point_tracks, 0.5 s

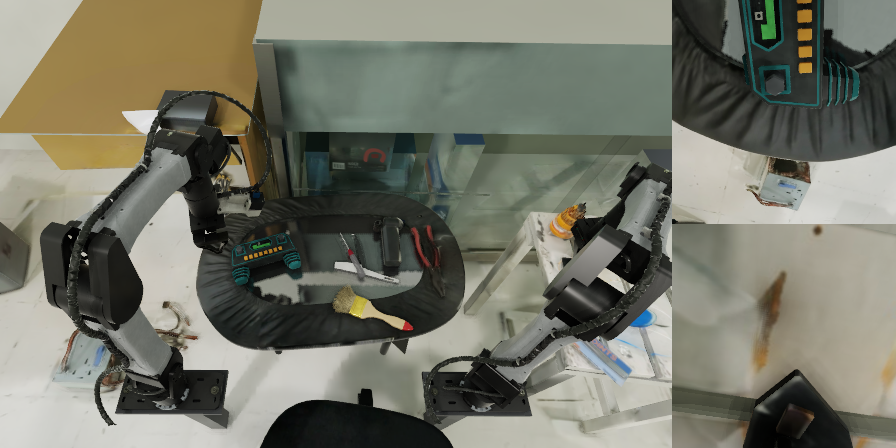R 507 78 822, -2 55 84, 11 83 -54, 3. L -258 15 842, -2 56 83, 28 80 -53, 93. Camera 872, 1 -56 -83
0: (613.9, 230.5, 0.722)
1: (576.4, 256.4, 0.828)
2: (581.2, 266.0, 0.816)
10: (201.0, 196.4, 0.743)
11: (218.7, 253.1, 0.812)
12: (212.6, 210.5, 0.872)

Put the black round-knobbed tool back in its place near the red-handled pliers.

0: (614.9, 229.2, 0.719)
1: (575.8, 252.1, 0.830)
2: (583.8, 268.1, 0.810)
10: (201.0, 196.4, 0.743)
11: (218.7, 253.1, 0.812)
12: (212.6, 210.4, 0.872)
